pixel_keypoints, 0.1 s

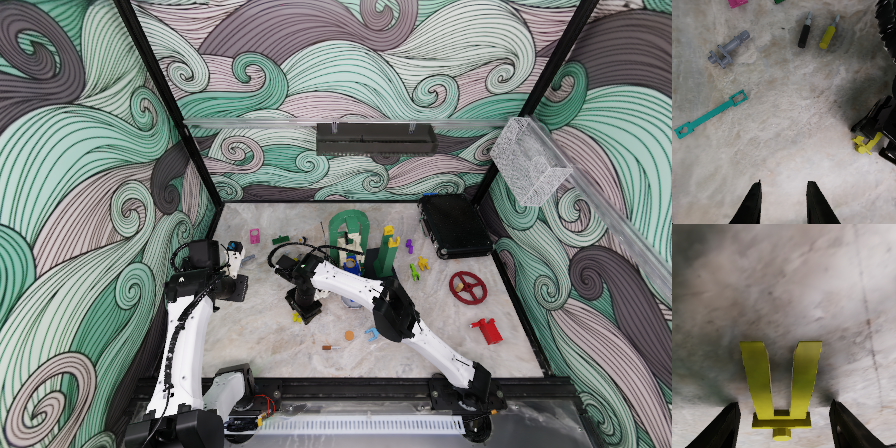R -114 293 893, -20 76 62, 66 57 -49, 63. L -270 174 765, 6 22 97, 99 11 -9, 31. Camera 887, 0 -64 -76

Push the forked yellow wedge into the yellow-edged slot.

R470601501462627490469641513 L384593500414595499394591500
